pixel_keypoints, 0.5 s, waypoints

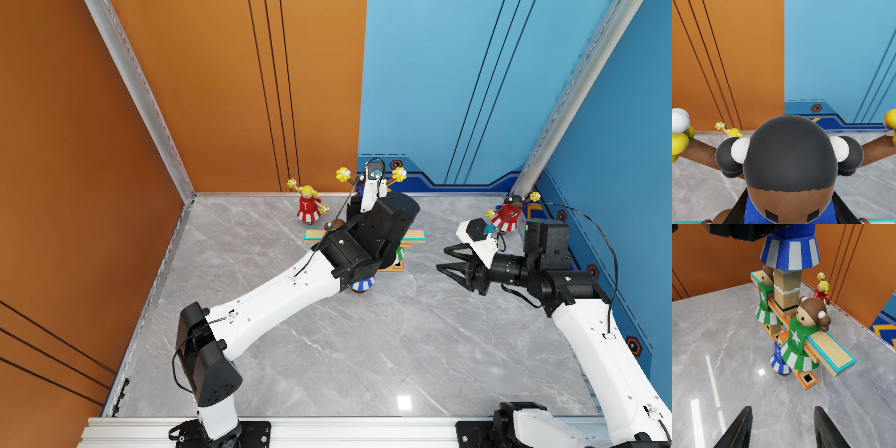R 231 75 723, -79 -9 61, 50 -67 55, 45. L 70 -57 721, 0 -58 82, 100 0 0, 40. Camera 883, 0 -64 -77

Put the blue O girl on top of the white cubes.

R671568500604572497614535502 L537516511538465510528465510
